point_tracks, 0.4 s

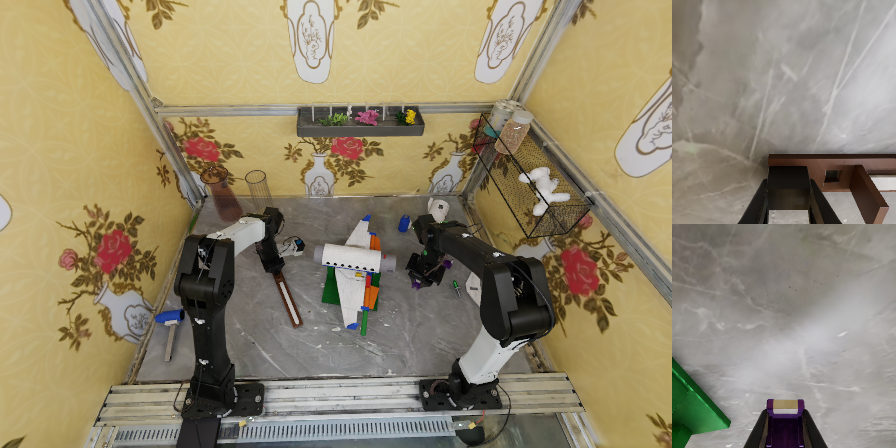R 255 183 853, -7 67 74, 86 41 -30, 22. L -209 154 943, 3 64 77, 44 68 -58, 25. Camera 849, 0 -64 -77
0: (430.1, 260.6, 0.765)
1: (411.5, 279.5, 0.859)
2: (424.2, 285.8, 0.847)
10: (267.8, 248.7, 0.851)
11: (277.6, 273.7, 0.930)
12: (273.5, 263.5, 0.957)

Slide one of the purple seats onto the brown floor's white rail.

0: (430.8, 250.8, 0.719)
1: (416.7, 259.7, 0.834)
2: (425.6, 262.9, 0.828)
10: (267.8, 248.6, 0.851)
11: (277.0, 272.1, 0.934)
12: (274.1, 265.0, 0.953)
